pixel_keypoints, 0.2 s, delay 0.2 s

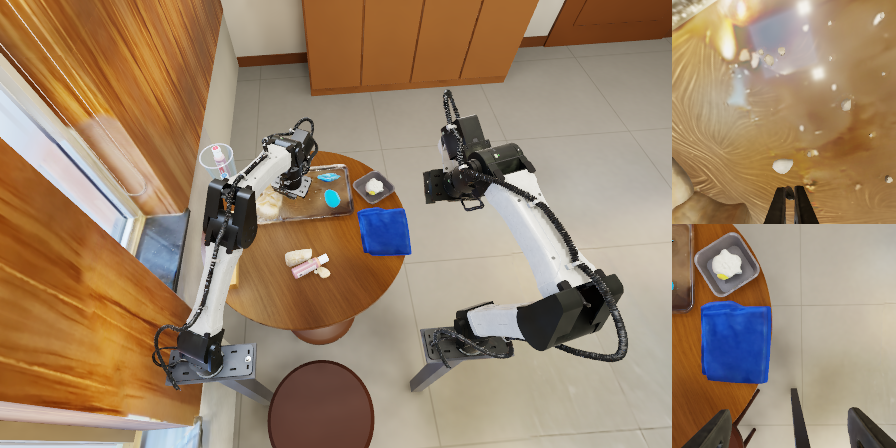R 244 -76 809, -2 7 100, 100 -7 2, 69. L -135 -87 1091, -9 38 92, 94 34 -5, 6. Camera 900, -3 -53 -85

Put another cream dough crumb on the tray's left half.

R625435500586453500627449500 L457427500461457500456454500
